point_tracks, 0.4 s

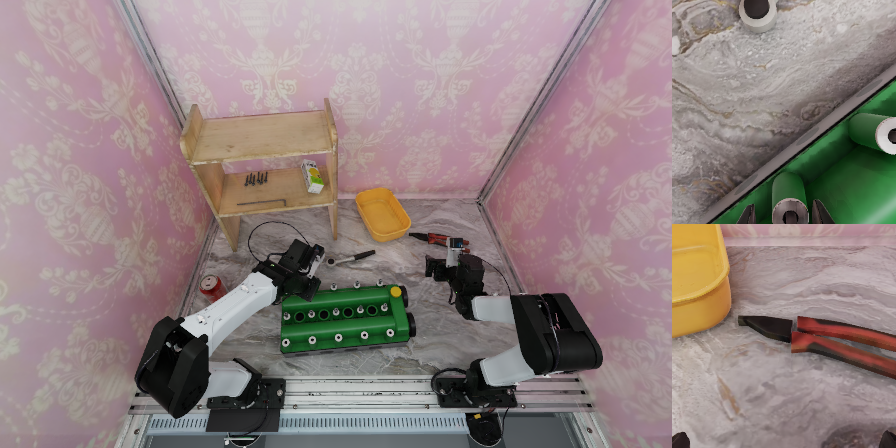R 355 114 934, -3 -42 91, 100 -1 3, 95. L -80 185 841, 22 28 93, 86 39 -32, 30. Camera 885, 0 -63 -77
0: (457.0, 279.2, 0.825)
1: (424.8, 258.1, 0.933)
2: (458.5, 257.7, 0.936)
10: (295.2, 281.8, 0.729)
11: (316.3, 289.0, 0.833)
12: (302.7, 281.3, 0.849)

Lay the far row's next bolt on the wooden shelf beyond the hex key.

0: (457.0, 279.2, 0.825)
1: (424.8, 258.1, 0.932)
2: (458.5, 257.6, 0.936)
10: (294.9, 283.4, 0.727)
11: (315.8, 291.0, 0.831)
12: (302.1, 283.3, 0.847)
